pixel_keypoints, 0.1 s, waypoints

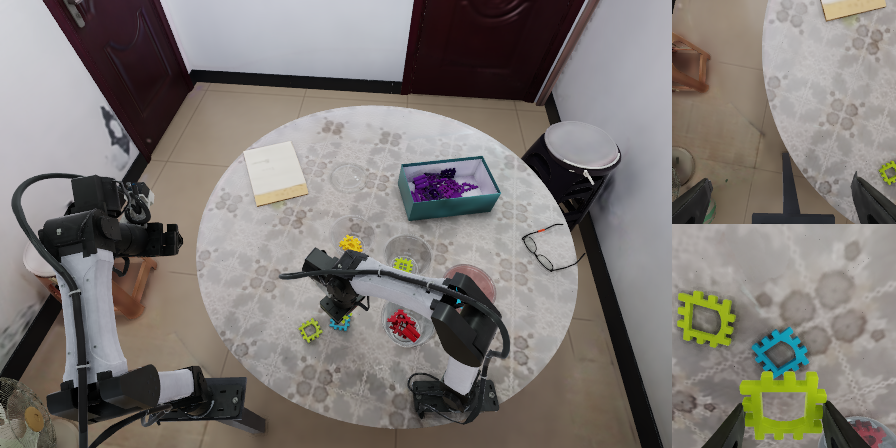R 14 220 927, -4 51 86, 70 -60 39, 50. L -387 40 777, 2 10 99, 100 -6 -1, 92. Camera 980, -2 -56 -83

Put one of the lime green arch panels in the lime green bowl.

R525570476511608483525584480 L289523500348526500297530500
